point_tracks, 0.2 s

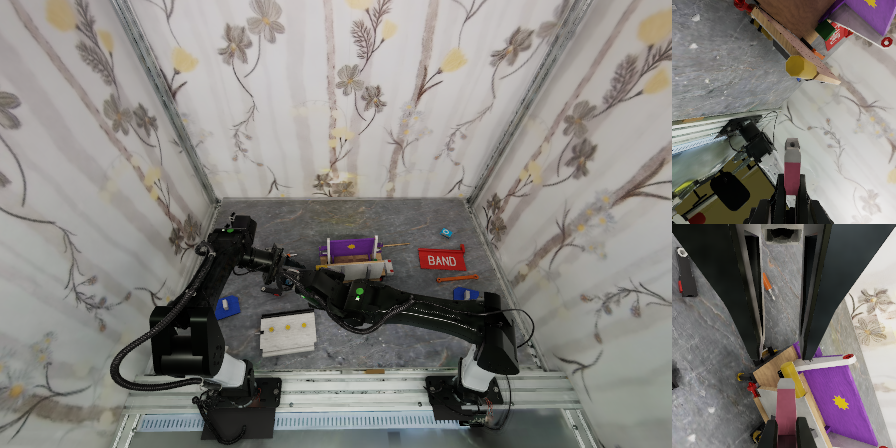R -48 148 756, -31 -16 94, 33 -94 -5, 12. L -102 131 766, 87 31 38, 35 -94 -5, 22. Camera 893, 1 -64 -77
0: (331.4, 295.2, 0.644)
1: (316.8, 283.0, 0.757)
2: (320.6, 272.4, 0.755)
10: (257.4, 259.7, 0.720)
11: (302.1, 263.7, 0.765)
12: (297.0, 277.7, 0.767)

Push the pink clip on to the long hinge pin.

0: (331.3, 295.3, 0.643)
1: (317.5, 281.2, 0.756)
2: (319.9, 274.4, 0.755)
10: (257.9, 258.2, 0.722)
11: (302.7, 262.2, 0.765)
12: (297.7, 276.0, 0.767)
